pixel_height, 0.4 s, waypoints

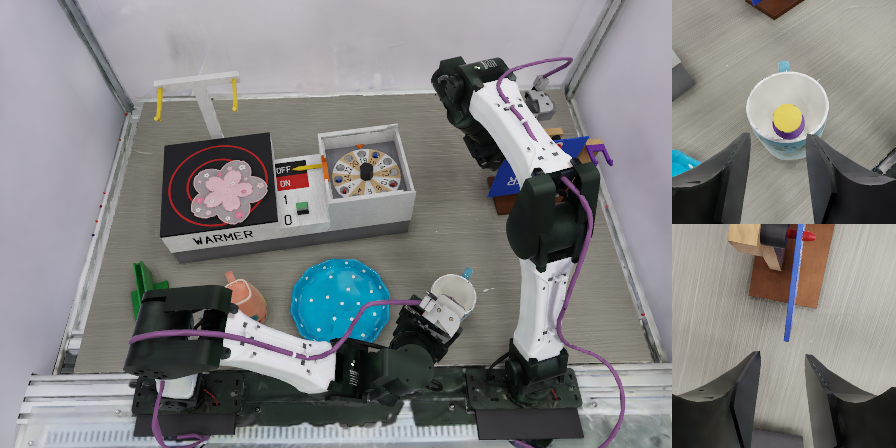R 287 763 602, 64 74 20, 27 3 -96, 31. L 148 790 295, 60 18 78, 78 8 -62, 41. Camera 938, -3 86 51, 100 3 0

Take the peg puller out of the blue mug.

R494157175500500500501 L447304146500500499501
